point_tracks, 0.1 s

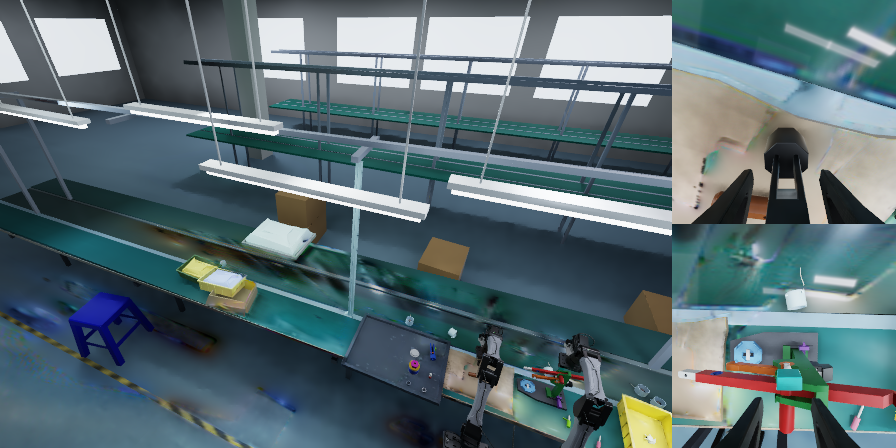R 1180 734 1622, 14 60 79, 93 19 -31, 40. L 874 801 1871, 4 75 66, 99 4 -11, 54. Camera 1754, 0 -84 -54
0: (575.2, 360.2, 1.528)
1: (557.9, 364.2, 1.632)
2: (571.3, 368.1, 1.613)
10: (488.3, 348.6, 1.793)
11: (489.3, 359.1, 1.867)
12: (476.3, 357.9, 1.876)

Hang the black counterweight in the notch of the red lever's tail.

0: (575.2, 360.2, 1.528)
1: (557.8, 364.2, 1.632)
2: (571.4, 368.2, 1.613)
10: (488.3, 348.6, 1.793)
11: (488.9, 359.0, 1.867)
12: (476.6, 358.0, 1.875)
